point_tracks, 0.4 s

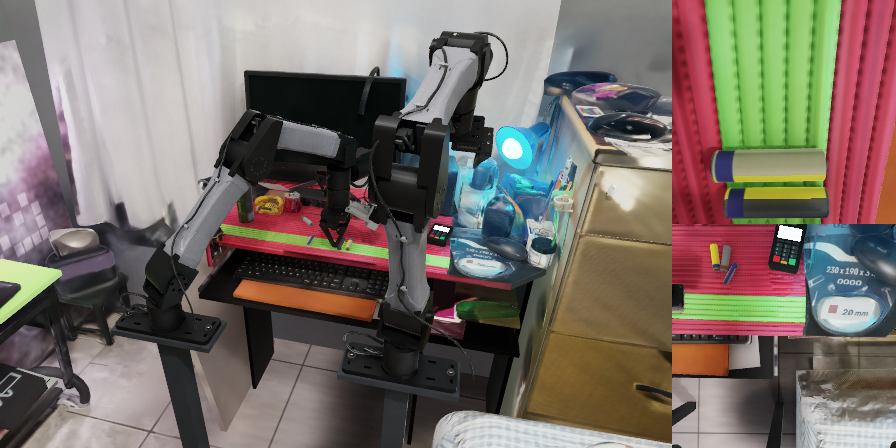R 222 -126 934, 10 55 83, 97 13 -20, 92. L 6 31 1224, 0 86 50, -25 49 -84, 59. Camera 669, 0 -87 -50
0: (457.2, 113.3, 0.834)
1: (421.2, 156.2, 0.945)
2: (479.9, 162.0, 0.923)
10: (338.2, 194.2, 1.163)
11: (334.3, 244.4, 1.191)
12: (341.9, 228.6, 1.257)

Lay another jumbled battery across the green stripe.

0: (457.2, 113.2, 0.834)
1: (421.2, 156.2, 0.945)
2: (479.8, 162.0, 0.922)
10: (321.1, 171.9, 1.182)
11: (326.3, 221.7, 1.215)
12: (323.3, 203.8, 1.285)
